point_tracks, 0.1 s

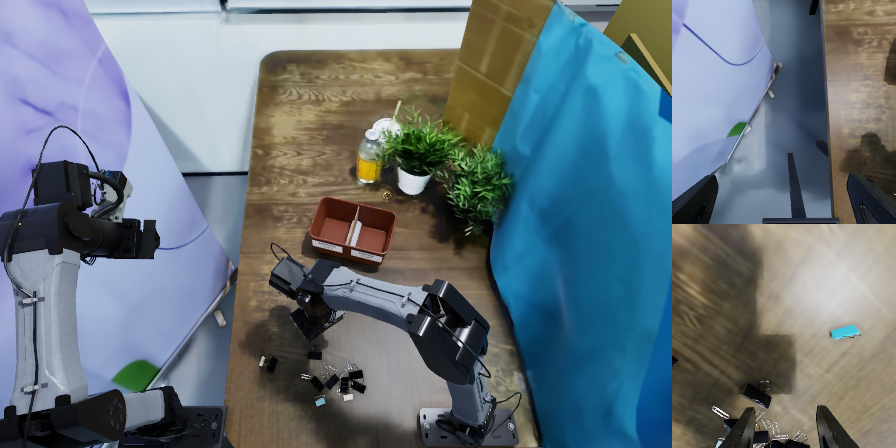R -42 232 925, -5 52 85, 80 -49 35, 44. L -380 32 753, -1 10 99, 100 1 1, 92. Camera 965, 1 -55 -84
0: (318.4, 307.4, 0.823)
1: (305.9, 334.1, 0.914)
2: (328.8, 317.8, 0.937)
10: (93.5, 236.4, 0.634)
11: (161.5, 241.5, 0.754)
12: (100.7, 240.7, 0.752)

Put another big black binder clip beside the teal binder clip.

0: (317.7, 317.9, 0.805)
1: (300.6, 337.7, 0.901)
2: (329.4, 333.3, 0.912)
10: (93.4, 236.3, 0.634)
11: (161.5, 241.3, 0.754)
12: (100.6, 240.6, 0.752)
